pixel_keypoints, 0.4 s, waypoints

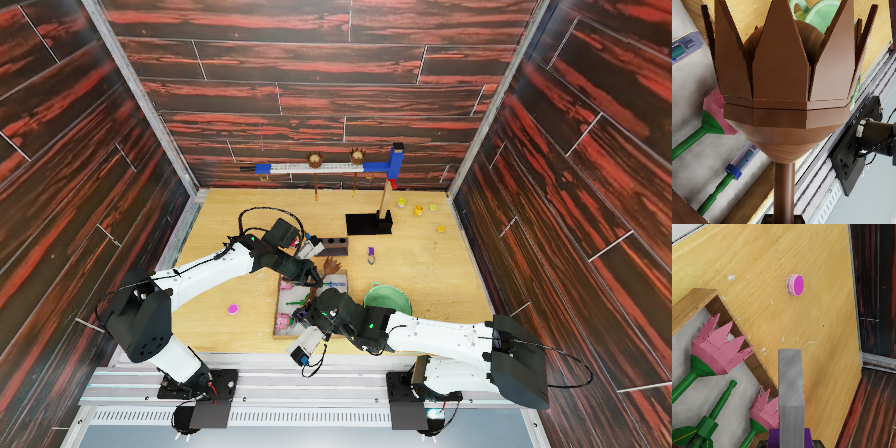R -100 245 709, -78 12 61, -48 -74 -47, 17. L -50 172 768, 72 53 46, 61 -14 -78, 7. Camera 859, 2 -63 -78

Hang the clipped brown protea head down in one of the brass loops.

R498644501465641495461635506 L450560501487589489478588512
